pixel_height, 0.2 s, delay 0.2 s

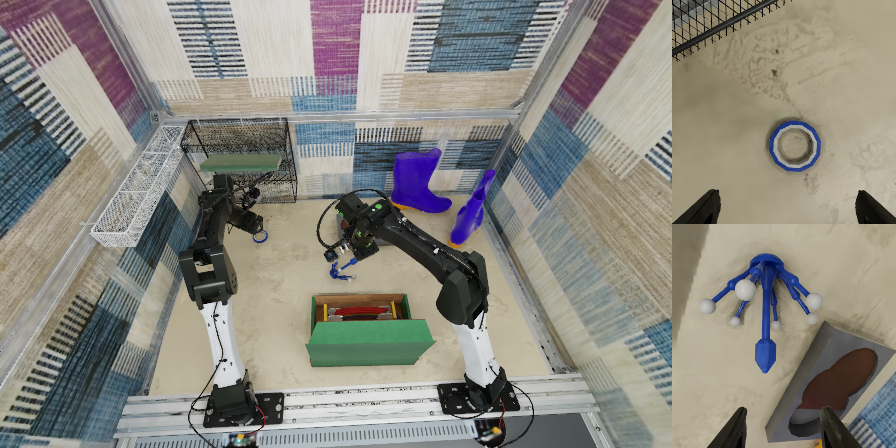R 57 738 500, -12 95 28, -48 -30 83, 46. L -313 784 642, 15 91 39, 90 3 -43, 84. Camera 878, -1 77 63, 100 1 0

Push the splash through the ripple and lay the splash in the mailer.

R356252126498501498501 L254227073497501498501
